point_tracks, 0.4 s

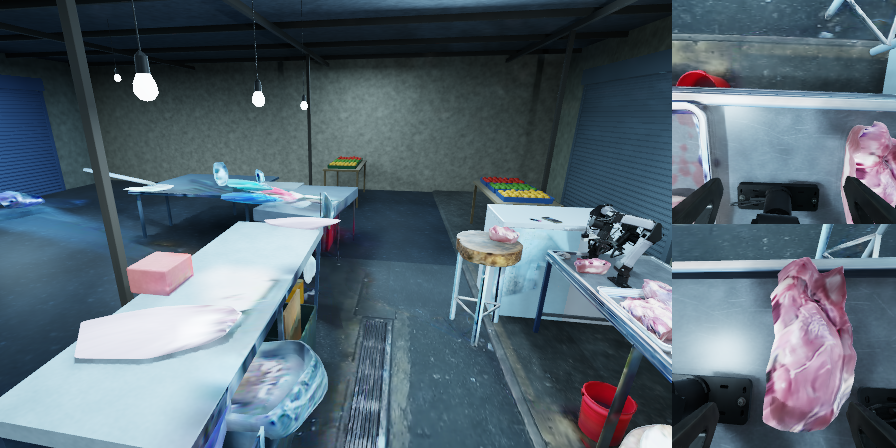R 1887 209 2405, -58 77 26, 14 -22 97, 91. L 1688 173 2262, -25 91 33, 14 -30 94, 91. Camera 1082, 0 -95 -30
0: (621.1, 241.0, 2.374)
1: (612.5, 256.6, 2.351)
2: (602.5, 251.7, 2.459)
10: (603.4, 233.9, 2.223)
11: (589.4, 247.3, 2.315)
12: (599.0, 253.7, 2.210)

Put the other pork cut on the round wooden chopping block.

0: (620.0, 241.4, 2.388)
1: (609.9, 256.7, 2.374)
2: (600.5, 250.6, 2.480)
10: (603.4, 234.0, 2.223)
11: (589.4, 247.4, 2.315)
12: (599.0, 253.8, 2.210)
